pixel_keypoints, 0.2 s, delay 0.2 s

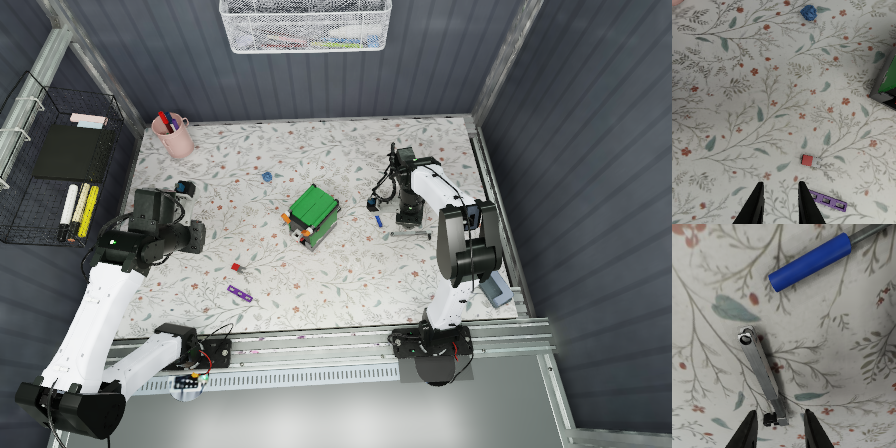R 204 -7 1027, 12 45 89, 17 -89 43, 31. L -321 14 844, 9 -11 99, 99 15 -7, 22. Camera 965, 0 -46 -89

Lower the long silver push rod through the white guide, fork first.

R580469499578515495575487501 L334521500372511500353507500
